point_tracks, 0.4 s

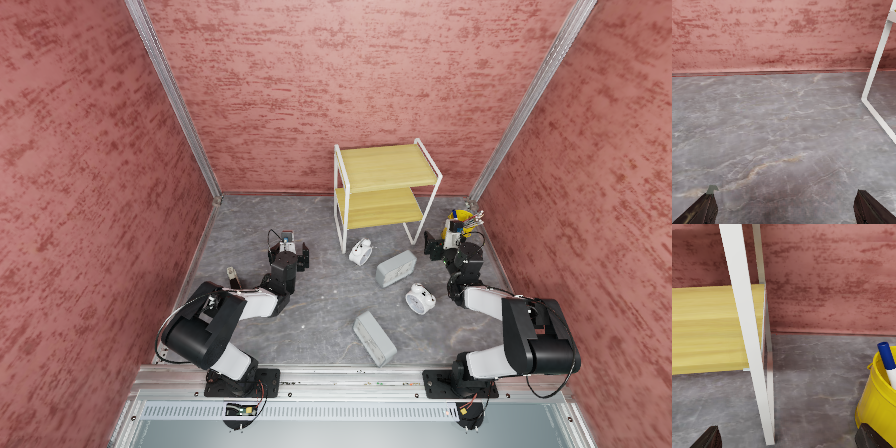R 343 33 909, -11 -65 76, 99 -6 9, 72. L -152 75 916, -3 -57 82, 100 2 5, 77. Camera 881, 2 -64 -77
0: (453.4, 260.5, 0.819)
1: (424.7, 234.6, 0.905)
2: (451.1, 233.0, 0.914)
10: (287.0, 271.5, 0.817)
11: (305.6, 246.4, 0.918)
12: (276.5, 246.0, 0.913)

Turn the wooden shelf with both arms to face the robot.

0: (452.2, 253.1, 0.805)
1: (422.3, 226.6, 0.885)
2: (448.7, 223.9, 0.896)
10: (306.6, 268.1, 0.803)
11: (319.8, 240.7, 0.902)
12: (292.1, 242.0, 0.893)
